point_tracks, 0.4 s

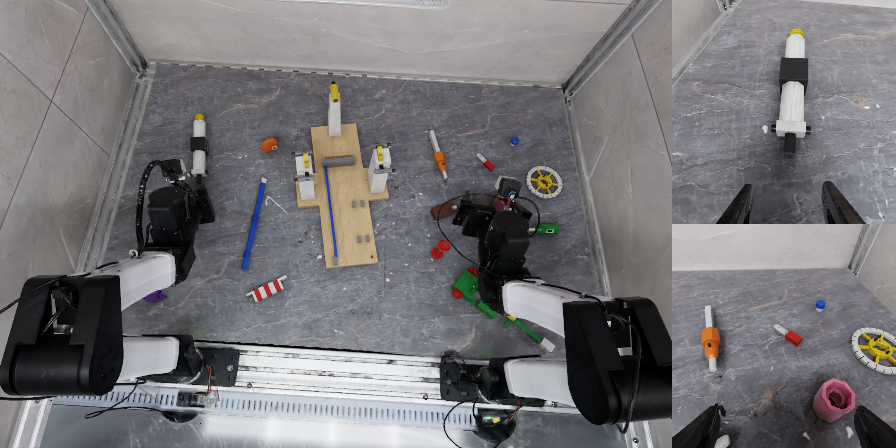R 333 -51 826, 21 -70 68, 98 19 -11, 94. L -321 -73 846, -16 -58 80, 98 -16 7, 46. Camera 829, 1 -34 -94
0: (492.7, 240.7, 0.743)
1: (462.5, 195.9, 0.832)
2: (515.8, 205.4, 0.819)
10: (183.4, 222.3, 0.750)
11: (207.3, 189.2, 0.849)
12: (177.4, 193.8, 0.844)

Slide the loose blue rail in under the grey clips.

10: (198.3, 204.9, 0.729)
11: (225.7, 191.5, 0.846)
12: (200.7, 192.6, 0.842)
